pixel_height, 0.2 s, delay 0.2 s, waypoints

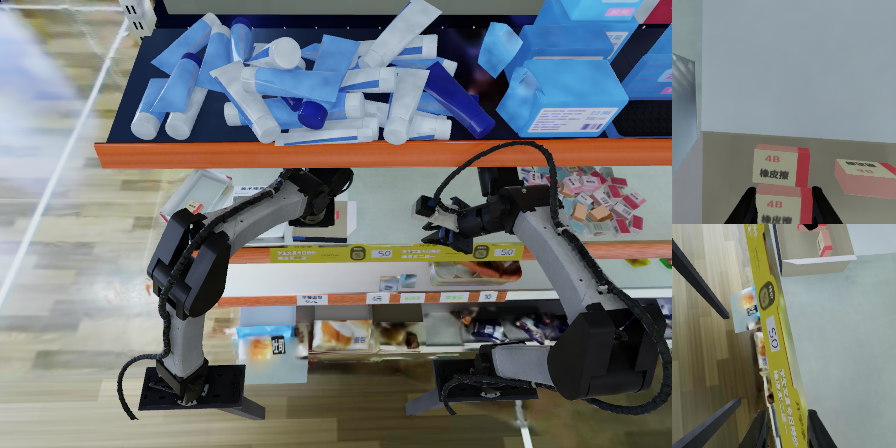R 205 715 384, -60 78 18, 17 -9 98, 27. L -48 796 471, -6 93 36, 100 5 4, 35. Camera 824, 1 87 49, 100 -1 0

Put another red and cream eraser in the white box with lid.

R428234109500500499501 L311218028501500500507
